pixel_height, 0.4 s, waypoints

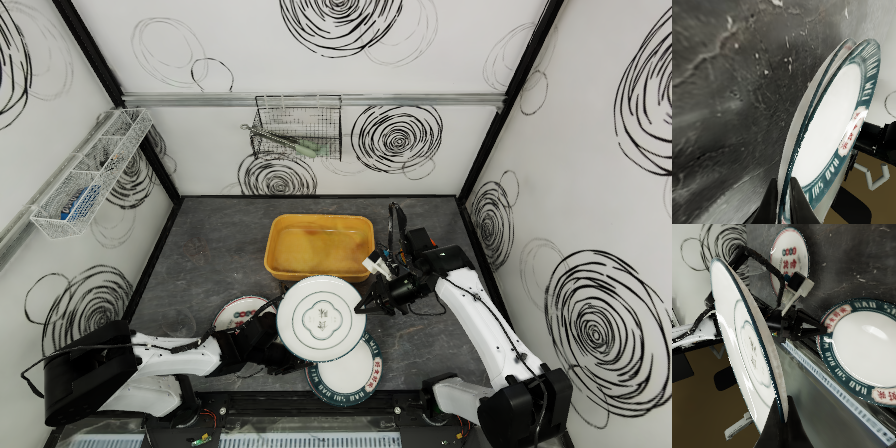R 59 640 293, -81 57 -14, 57 82 9, 3. L -70 845 237, 76 65 0, 65 -76 4, 7. Camera 883, 0 76 65, 100 -1 0

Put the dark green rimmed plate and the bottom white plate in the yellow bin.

R361309243500500500497 L311360057502502491493
